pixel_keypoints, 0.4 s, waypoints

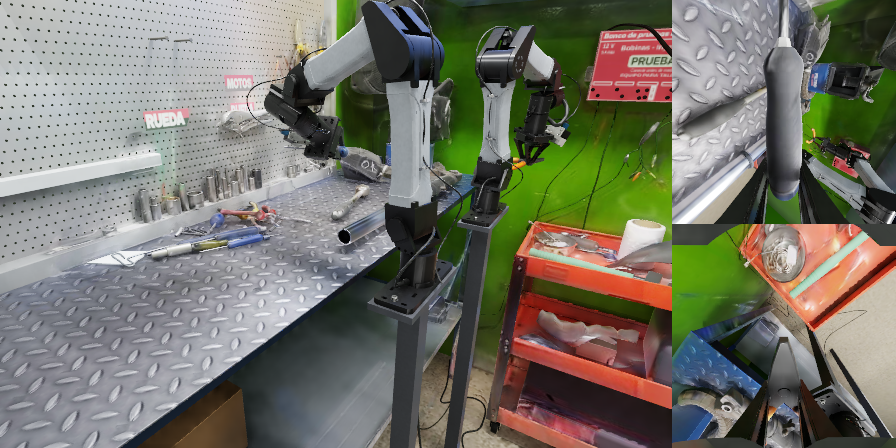R 579 -194 1189, 2 87 49, 20 47 -86, 29. L 7 -178 970, 48 25 84, 28 -95 12, 28. Camera 352, 0 -93 -36

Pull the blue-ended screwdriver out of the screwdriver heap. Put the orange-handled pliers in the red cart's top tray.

R736410489725466474727471485 L477360500504384499501402501
